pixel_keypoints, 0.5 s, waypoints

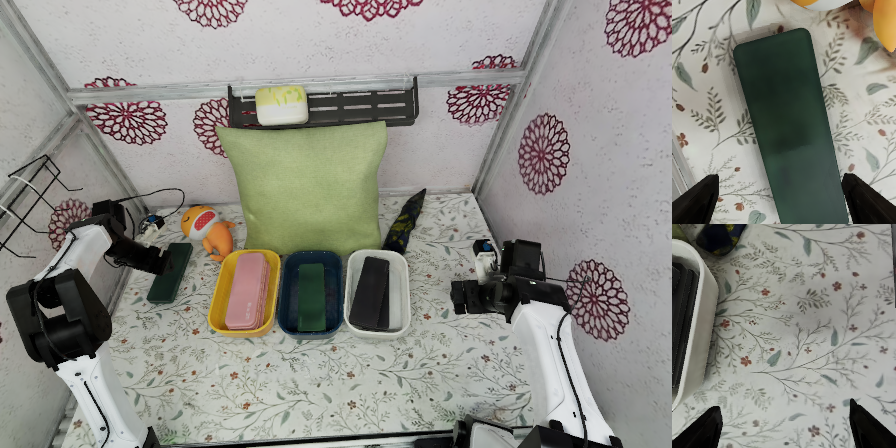R 308 159 742, -1 19 98, 100 -6 3, 85. L -502 113 923, 8 40 91, 96 20 -17, 86. Camera 832, -3 -65 -76

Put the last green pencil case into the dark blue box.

R663608500612608500660603500 L296541501345560501308562499
